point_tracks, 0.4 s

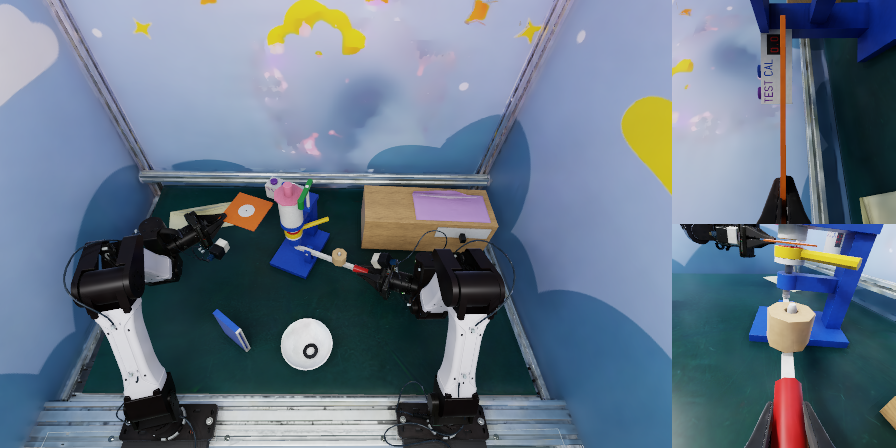R 78 136 951, -90 -21 37, 39 -76 51, 21. L -326 -20 953, 74 -51 44, -2 63 78, 3. Camera 880, 2 -63 -77
0: (404.1, 283.0, 0.906)
1: (360.7, 277.4, 0.940)
2: (365.7, 265.6, 0.961)
10: (183.8, 239.4, 0.901)
11: (223.9, 219.7, 0.962)
12: (221.9, 214.5, 0.944)

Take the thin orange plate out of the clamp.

0: (403.0, 288.0, 0.915)
1: (361.2, 281.5, 0.958)
2: (364.9, 273.6, 0.975)
10: (183.8, 239.3, 0.901)
11: (223.7, 219.3, 0.961)
12: (222.0, 214.8, 0.945)
